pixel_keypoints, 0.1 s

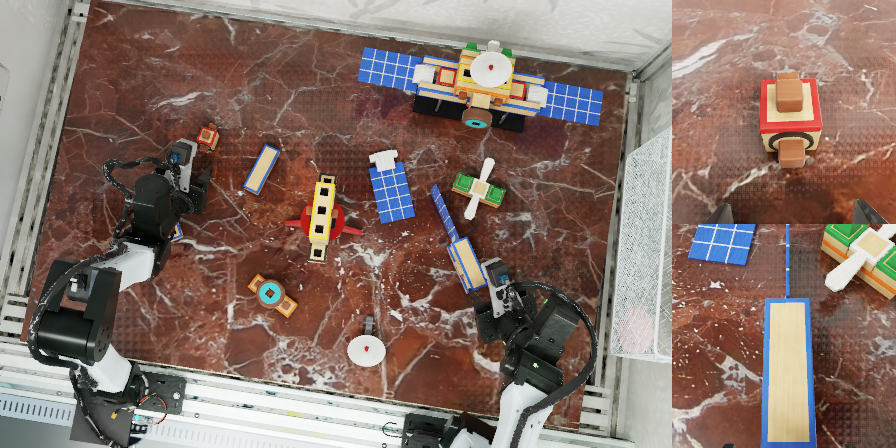R 264 114 1257, -27 -52 81, 93 -37 7, 47. L -270 -112 1375, 27 -68 68, 94 32 -6, 53. Camera 1361, 0 -17 -98

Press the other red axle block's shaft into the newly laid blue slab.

R681663500631609500667585500 L335466493381410489342391490
